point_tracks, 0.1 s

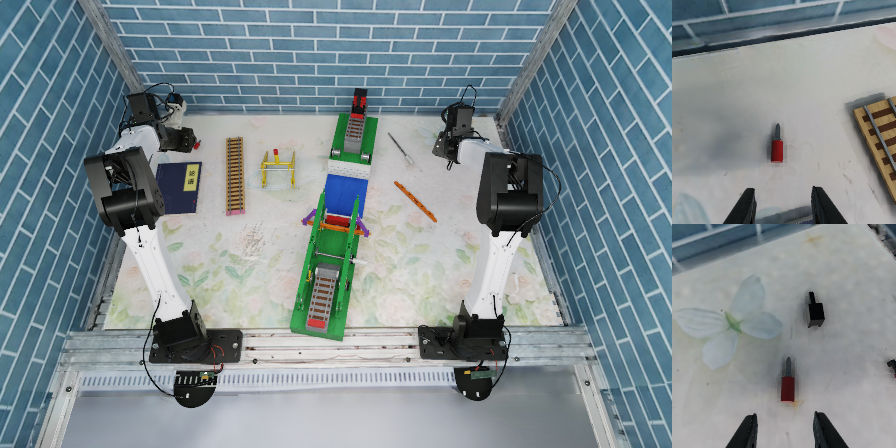R 343 -224 1084, 24 -20 95, 92 36 -15, 36. L -433 -247 1061, 9 -21 97, 99 15 -6, 36. Camera 890, 2 -49 -87
0: (454.4, 148.6, 0.970)
1: (442.6, 145.4, 1.089)
2: (460.7, 151.6, 1.080)
10: (164.3, 138.3, 0.944)
11: (196.4, 140.5, 1.060)
12: (177.8, 137.9, 1.063)

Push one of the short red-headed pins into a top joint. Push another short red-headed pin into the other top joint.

0: (452.2, 149.1, 0.978)
1: (442.4, 145.8, 1.096)
2: (460.5, 152.6, 1.085)
10: (165.7, 139.4, 0.963)
11: (197.2, 139.6, 1.076)
12: (178.8, 136.4, 1.080)
